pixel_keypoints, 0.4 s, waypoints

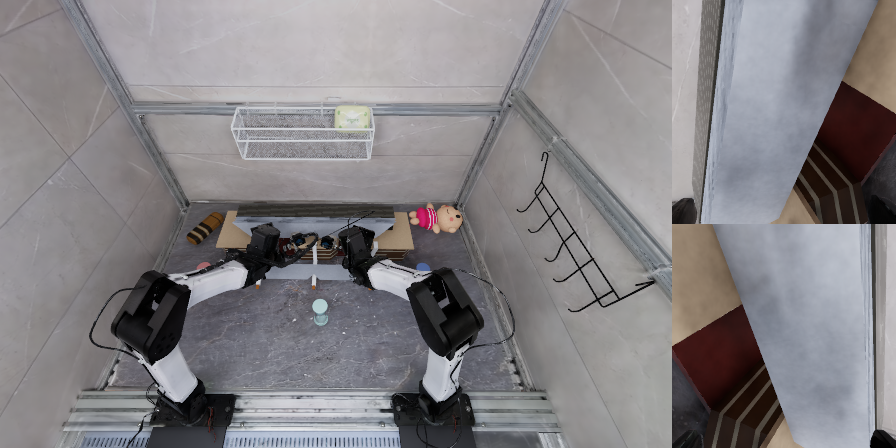R 73 58 962, 7 -31 95, 25 -92 -31, 89. L -211 48 956, -5 -31 95, 25 92 31, 89. Camera 888, 0 -65 -76

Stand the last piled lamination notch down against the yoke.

R523541468517567456528515500 L429539476440566462430513507
